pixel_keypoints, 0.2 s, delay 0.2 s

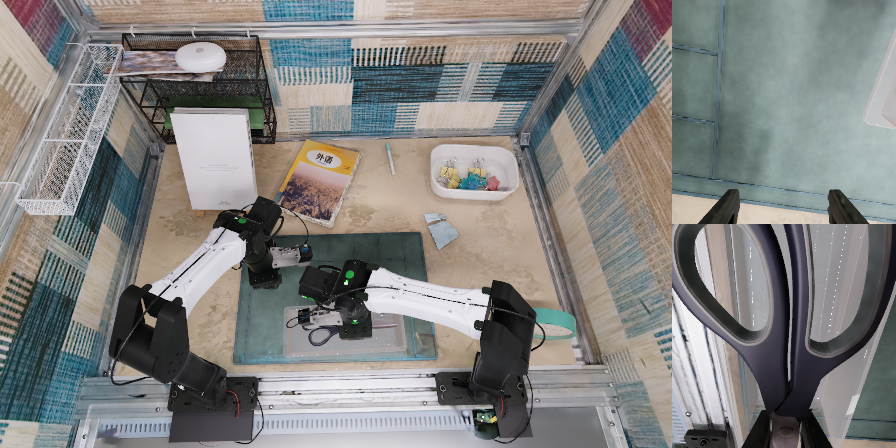R 41 221 875, 5 49 87, -6 -87 49, 17. L -155 123 960, 14 45 88, 21 86 -47, 53. Camera 997, -2 -47 -88

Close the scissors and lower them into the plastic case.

R517620494516651501516637491 L421547500439598498435553502
